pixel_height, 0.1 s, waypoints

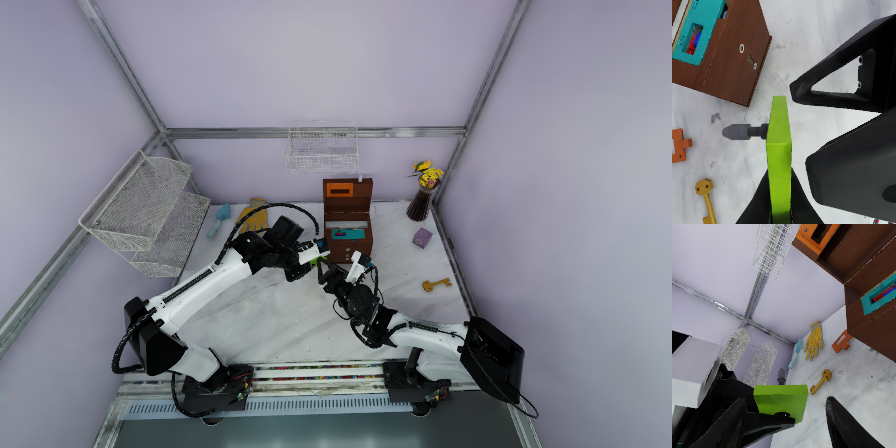R -27 655 372, -52 2 85, 45 86 26, 60. L -83 678 376, 44 86 27, 34 11 -93, 8. Camera 904, 0 78 63, 100 0 0

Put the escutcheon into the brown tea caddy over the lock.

R326264249500500500501 L309266224500498501494
